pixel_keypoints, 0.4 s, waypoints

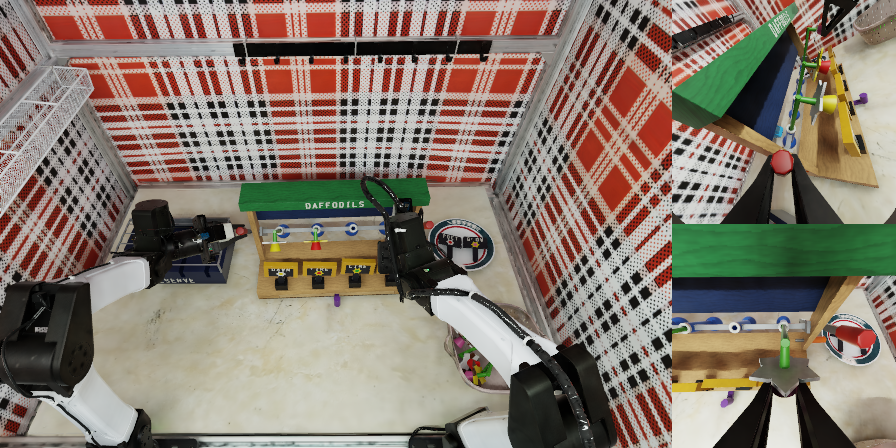R 134 49 852, 0 -19 98, 100 -3 -1, 24. L -216 18 878, 85 -20 49, 24 97 -3, 19. Camera 877, -1 -64 -77

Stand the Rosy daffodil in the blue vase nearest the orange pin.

R569559512556536510565535510 L350529500406518500404505500
